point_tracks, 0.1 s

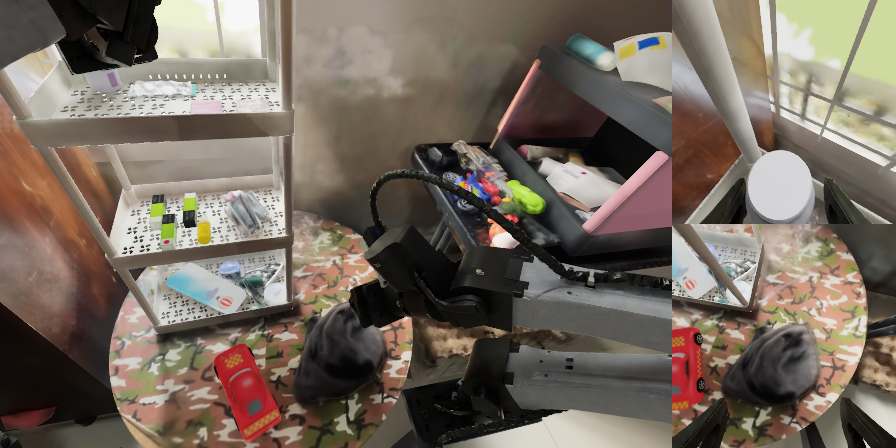R 67 126 574, -34 18 92, 89 -25 38, 80. L -338 -248 454, -68 -25 69, 71 -46 53, 55. Camera 745, 10 -69 -72
0: (411.5, 296.8, 0.464)
1: (349.1, 304.9, 0.556)
2: (397.3, 286.1, 0.593)
10: (112.0, 33.8, 0.372)
11: (122.4, 42.0, 0.474)
12: (62.8, 51.1, 0.434)

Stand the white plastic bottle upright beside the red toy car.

0: (411.5, 296.9, 0.464)
1: (349.2, 305.0, 0.556)
2: (397.5, 286.2, 0.593)
10: (101.8, 28.4, 0.363)
11: (111.4, 36.8, 0.462)
12: (56.5, 45.4, 0.427)
